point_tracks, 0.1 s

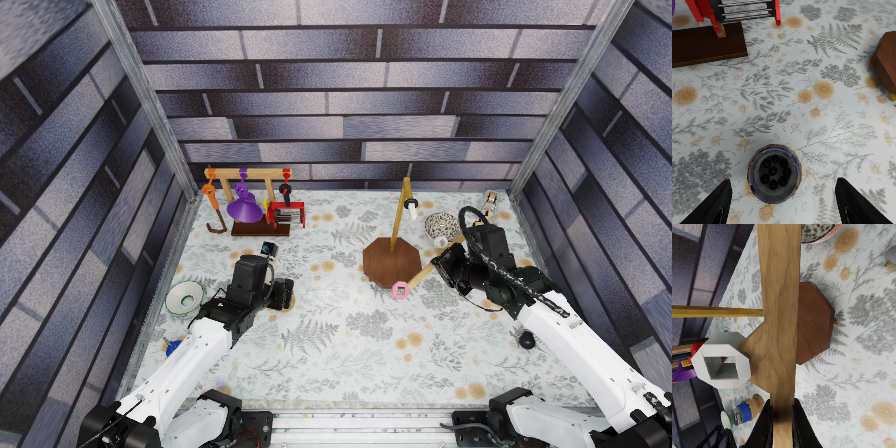R 239 93 798, -31 -5 95, 58 78 23, 14. L -147 146 852, 21 -11 97, 97 17 -19, 73. Camera 893, 0 -63 -78
0: (472.4, 273.2, 0.684)
1: (433.6, 257.9, 0.794)
2: (441.0, 268.9, 0.802)
10: (256.5, 297.3, 0.735)
11: (294.8, 285.8, 0.843)
12: (260.3, 278.2, 0.861)

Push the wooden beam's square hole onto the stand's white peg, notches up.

0: (463.2, 275.4, 0.644)
1: (429.8, 245.2, 0.747)
2: (431.9, 252.5, 0.756)
10: (256.0, 299.7, 0.732)
11: (294.7, 288.1, 0.840)
12: (259.8, 280.7, 0.858)
